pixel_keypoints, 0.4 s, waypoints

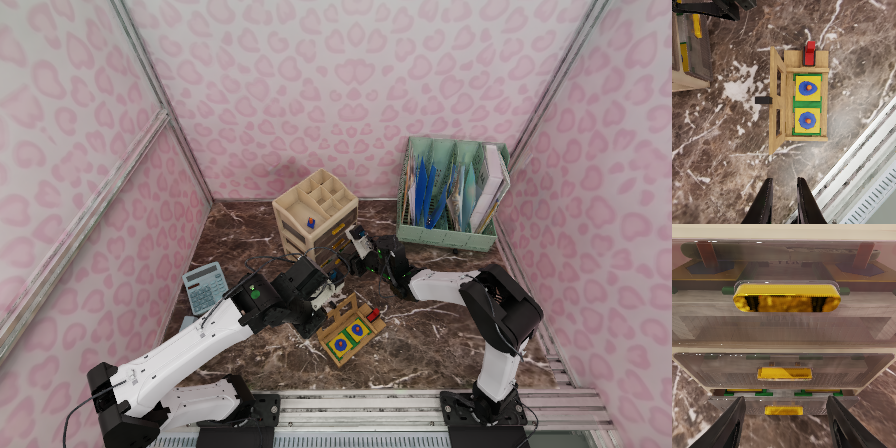R 36 77 908, -68 -28 68, 69 -57 45, 65. L -45 215 699, 33 38 87, 64 58 -50, 20. Camera 887, -1 -64 -77

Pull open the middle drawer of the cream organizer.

R535554514496545509516518513 L458625500487646497475625502
